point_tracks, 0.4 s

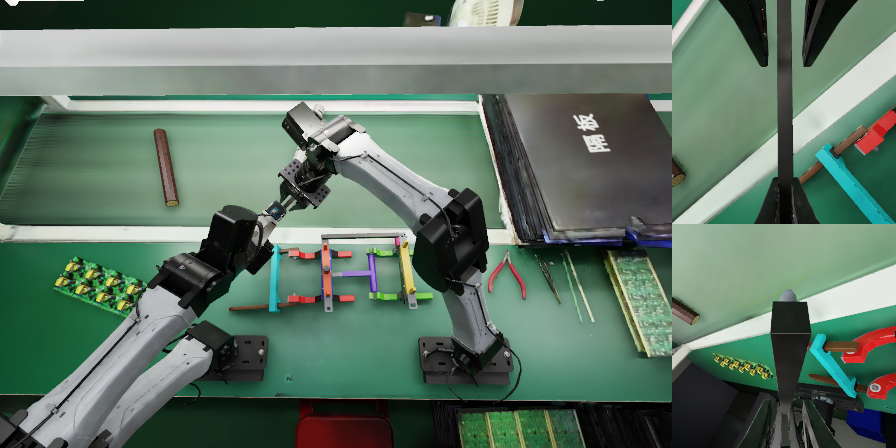R -107 -47 694, -54 45 71, 73 67 13, 24. L -171 23 683, 9 -27 96, 73 67 12, 9. Camera 773, -2 -38 -92
0: (314.5, 173.0, 0.608)
1: (281.1, 196.6, 0.691)
2: (295.8, 210.0, 0.696)
10: (237.3, 254.2, 0.568)
11: (264.0, 239.0, 0.685)
12: (253.9, 230.1, 0.681)

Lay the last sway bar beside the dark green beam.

0: (311.2, 175.5, 0.621)
1: (278.8, 199.1, 0.703)
2: (293.2, 212.1, 0.708)
10: (237.2, 254.5, 0.568)
11: (262.3, 237.8, 0.684)
12: (255.5, 231.8, 0.682)
